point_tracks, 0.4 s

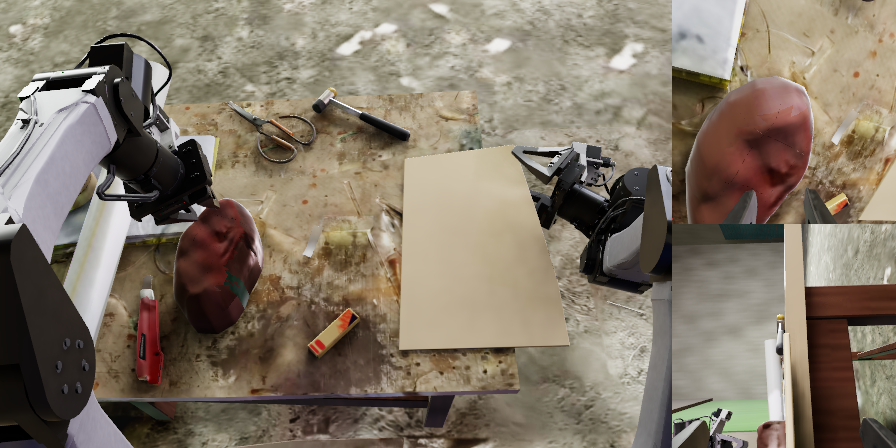R 286 -82 855, -74 -52 43, 8 56 82, 92. L -176 -23 705, 28 35 90, 89 -44 -11, 30. Camera 701, -8 -54 -84
0: (586.9, 210.5, 0.803)
1: (523.0, 148.3, 0.809)
2: (509.5, 193.6, 0.901)
10: (147.3, 165.7, 0.597)
11: (218.2, 197.8, 0.702)
12: (184.9, 214.8, 0.707)

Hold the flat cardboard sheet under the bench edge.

0: (576.5, 207.6, 0.812)
1: (514.3, 145.2, 0.817)
2: (501.4, 189.8, 0.910)
10: (147.2, 165.8, 0.597)
11: (217.9, 197.9, 0.702)
12: (184.9, 214.7, 0.707)
